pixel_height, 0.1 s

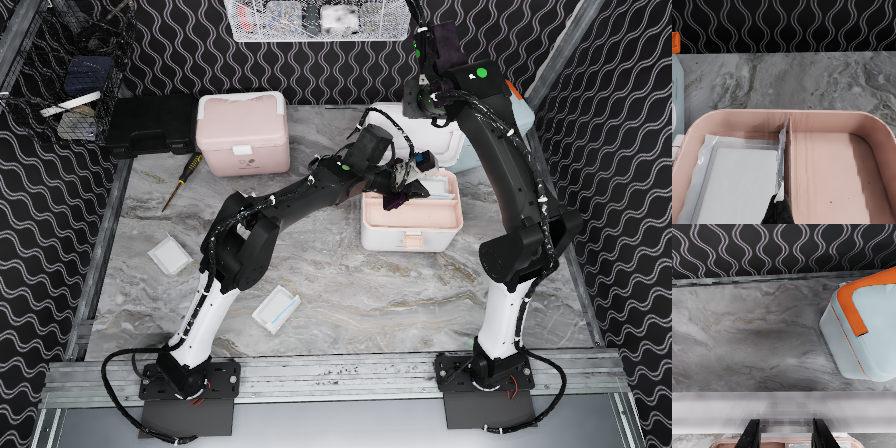R 180 600 586, 1 77 64, 100 0 -3, 31. L 202 755 467, 89 45 -2, -2 0 -100, 1. Camera 897, 1 89 46, 100 -1 0

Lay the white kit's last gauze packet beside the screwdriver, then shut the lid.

R423103297500500500497 L428192191525500499499
